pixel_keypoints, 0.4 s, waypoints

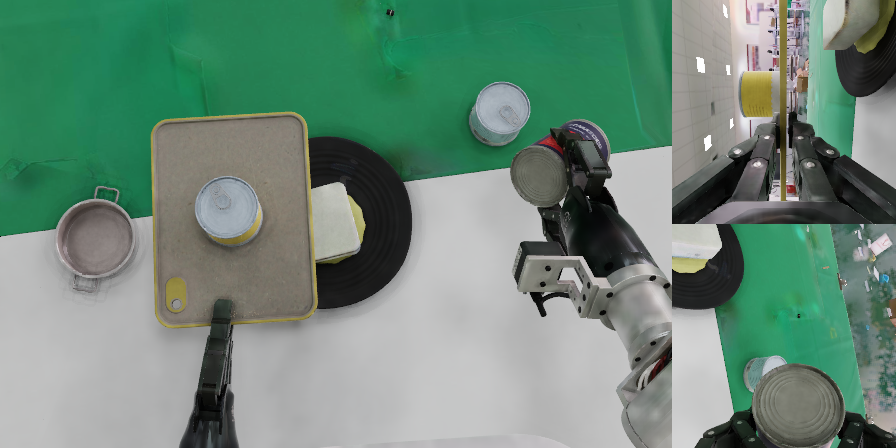R 255 -72 1034, -12 -59 79, 12 -80 -58, 73. L -137 106 1060, 7 -98 19, 0 19 98, 7. Camera 1196, 0 -19 -98

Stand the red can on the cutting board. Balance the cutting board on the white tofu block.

R748500500691444490736375511 L409781507431635507429632513
